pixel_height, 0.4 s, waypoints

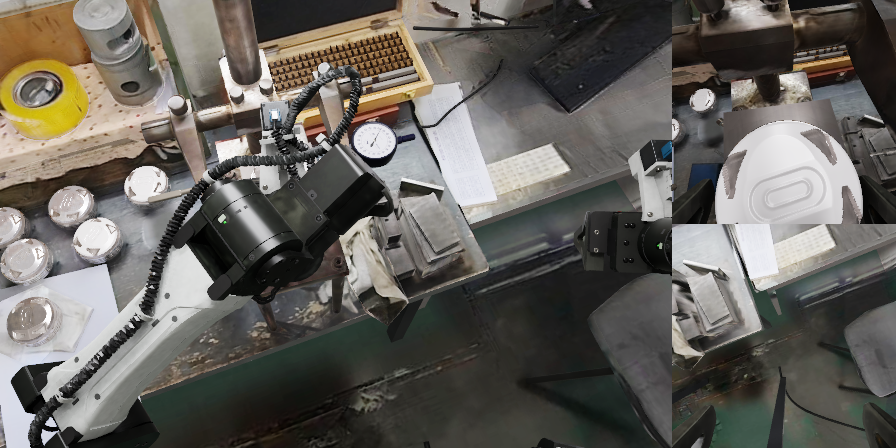R 361 614 269, -2 89 45, 100 3 -1, 94. L -57 566 314, -12 68 72, 99 2 15, 94. Camera 924, 1 91 43, 100 -1 0

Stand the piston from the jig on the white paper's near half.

R619239310 L285189356499501499501
